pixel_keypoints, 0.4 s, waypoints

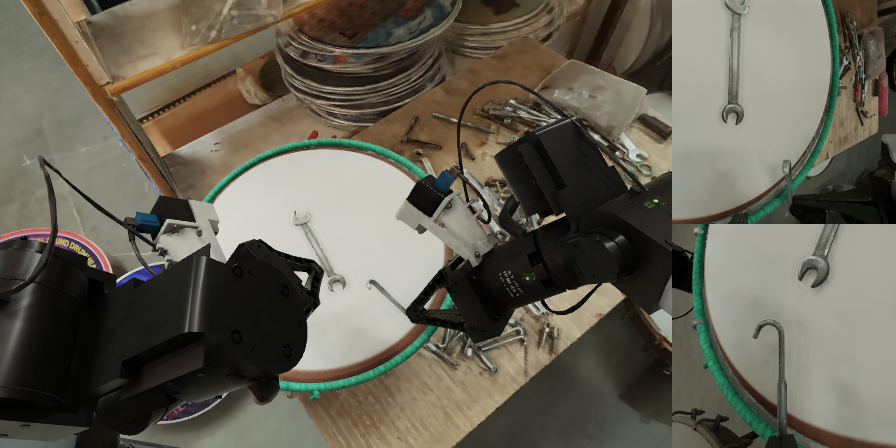R 84 89 480, -69 42 59, 53 -26 80, 3. L -32 54 421, 45 -17 87, 57 -70 -44, 37. Camera 655, -8 -54 -84

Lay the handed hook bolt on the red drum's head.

R664528495547600480554591475 L372666502481562504449617499
